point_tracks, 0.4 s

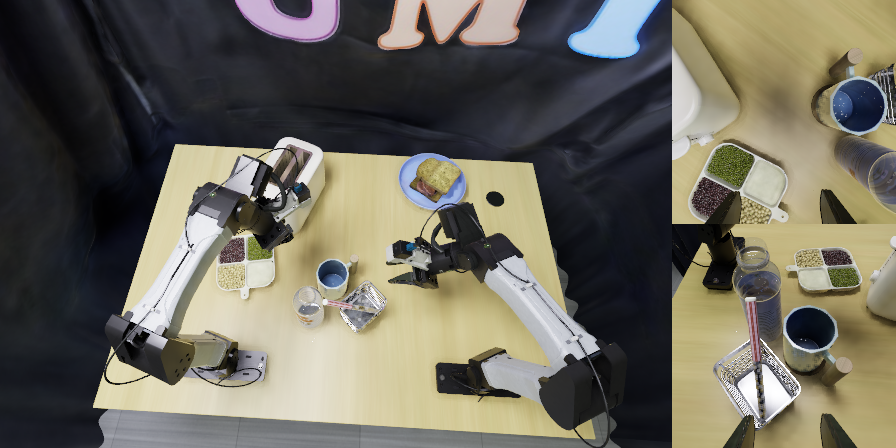R 127 106 835, -81 29 52, -3 -89 45, 41. L -119 13 841, 34 21 92, 56 73 -38, 49. Camera 1002, 1 -46 -89
0: (444.0, 258.7, 0.773)
1: (394.0, 284.7, 0.821)
2: (391.3, 258.7, 0.849)
10: (254.0, 218.0, 0.731)
11: (291.0, 241.6, 0.828)
12: (275.3, 218.8, 0.854)

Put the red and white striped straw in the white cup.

0: (403.8, 278.5, 0.784)
1: (360.8, 308.0, 0.834)
2: (357.0, 281.5, 0.863)
10: (202.3, 210.9, 0.686)
11: (245.6, 221.1, 0.798)
12: (218.0, 208.3, 0.810)
